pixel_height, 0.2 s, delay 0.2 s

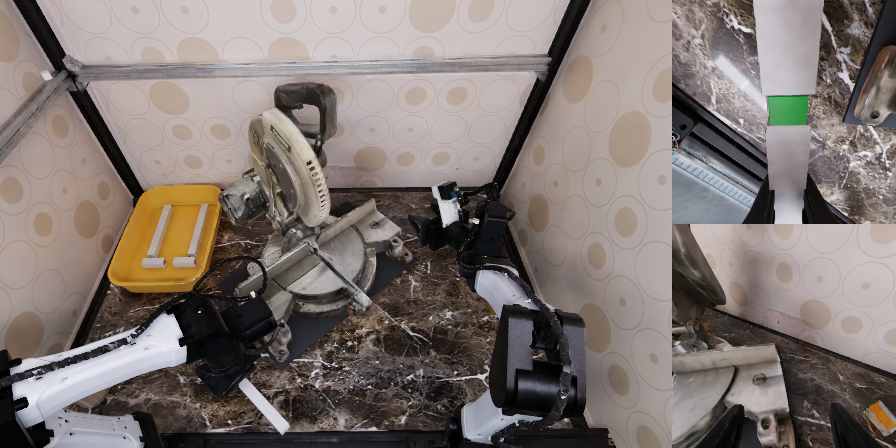R 201 663 586, -50 27 83, 86 1 51, 61. L -200 763 245, 0 100 1, 67 -1 74, 20. Camera 882, -1 77 64, 100 1 0

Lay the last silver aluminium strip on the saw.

R424214218500500500501 L254376132500544500480
